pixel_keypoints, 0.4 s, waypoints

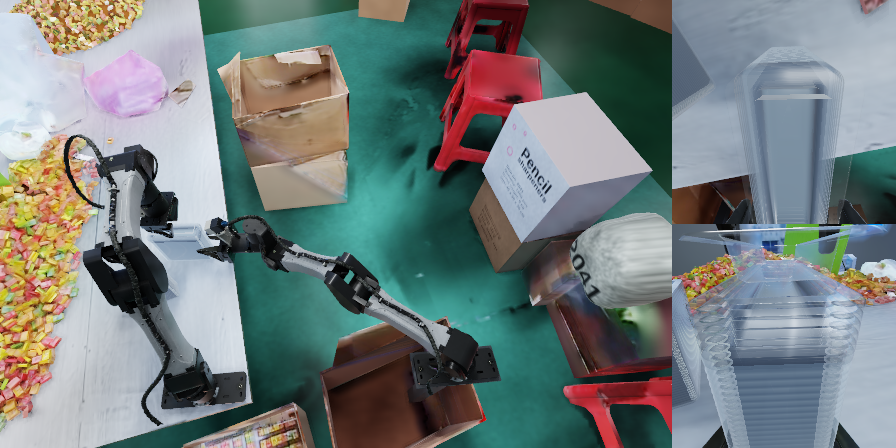R -380 56 1053, -100 2 5, 1 -84 54, 47. L -435 7 973, 2 52 86, -1 -86 52, 48. Camera 990, -2 -52 -86

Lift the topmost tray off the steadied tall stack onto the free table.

R409528500366543502371516498 L313462482338486483332516488
